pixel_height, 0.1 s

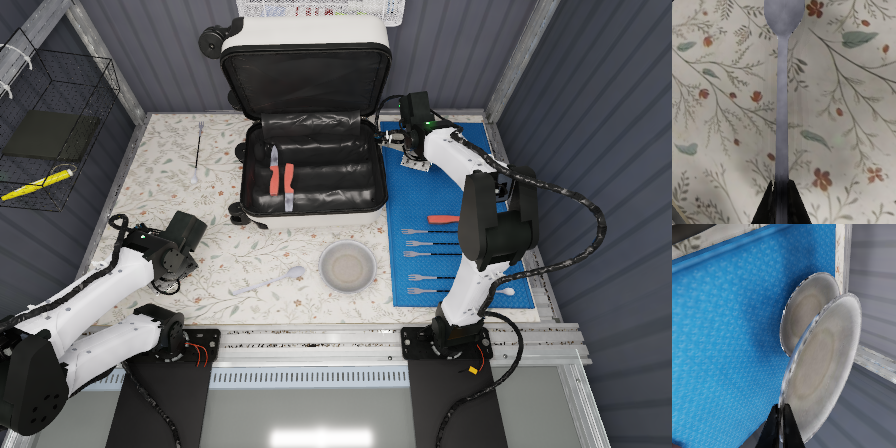R 230 689 639, 28 76 58, 24 -65 72, 4. L -386 776 332, -43 86 27, 69 12 71, 9. Camera 827, 1 86 52, 100 -1 0

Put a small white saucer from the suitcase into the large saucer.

R423141134510480508496 L168273052500500500491
